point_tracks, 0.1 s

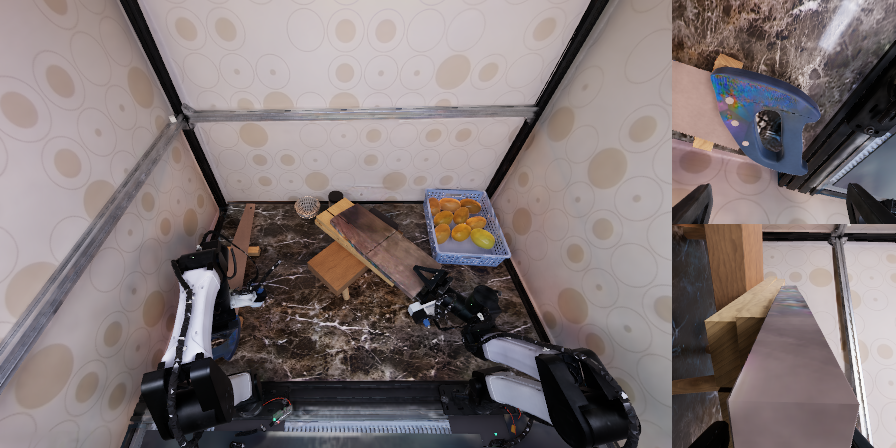R 233 151 809, -73 -51 46, -2 -66 -75, 59. L -300 256 734, -16 73 66, 43 65 -62, 80. Camera 891, -1 -65 -76
0: (454.1, 302.1, 0.753)
1: (413.5, 282.5, 0.839)
2: (418.9, 268.5, 0.779)
10: (216.7, 295.4, 0.655)
11: (225.7, 338.2, 0.703)
12: (219.2, 305.2, 0.765)

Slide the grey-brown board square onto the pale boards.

0: (462.2, 307.0, 0.744)
1: (416.9, 292.1, 0.819)
2: (422.8, 278.0, 0.760)
10: (217.5, 295.2, 0.657)
11: (227.1, 338.2, 0.704)
12: (220.5, 305.6, 0.768)
